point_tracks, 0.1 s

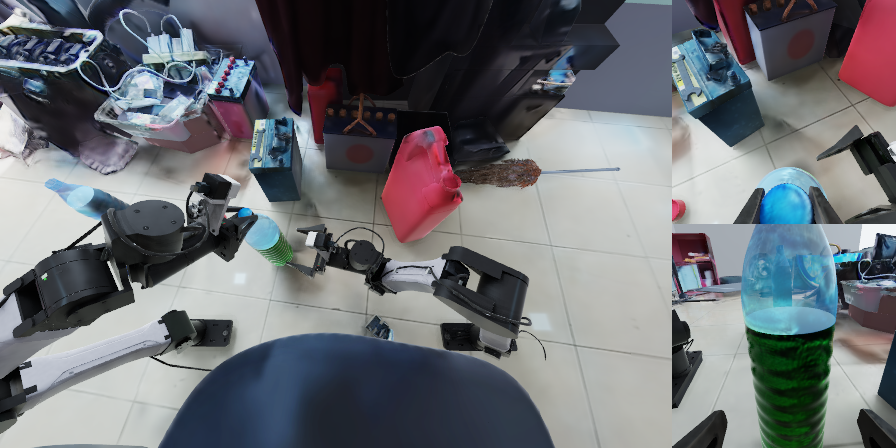R -106 60 589, -97 -23 7, 24 -90 38, 90. L -183 -17 453, 44 -42 79, 84 52 -19, 30. Camera 725, -1 -38 -92
0: (340.1, 257.7, 0.580)
1: (289.6, 266.8, 0.568)
2: (302.5, 228.0, 0.609)
10: (189.8, 244.8, 0.358)
11: (255.7, 222.0, 0.448)
12: (237.2, 209.6, 0.458)

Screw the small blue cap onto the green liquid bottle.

0: (340.2, 257.5, 0.580)
1: (289.7, 266.8, 0.568)
2: (302.4, 228.0, 0.610)
10: (186.3, 242.5, 0.367)
11: (258.5, 233.8, 0.447)
12: (247.2, 217.0, 0.461)
